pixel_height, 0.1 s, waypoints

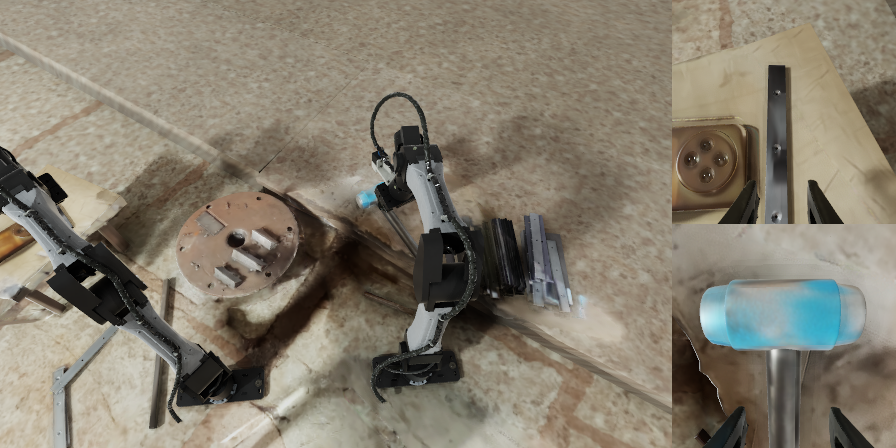R 124 774 572, -15 95 27, 89 1 46, 52. L -695 679 524, -48 72 50, 72 0 69, 32. Camera 940, -2 84 55, 100 2 0

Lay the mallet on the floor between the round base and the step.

R388214118500499499499 L044199261500500500499
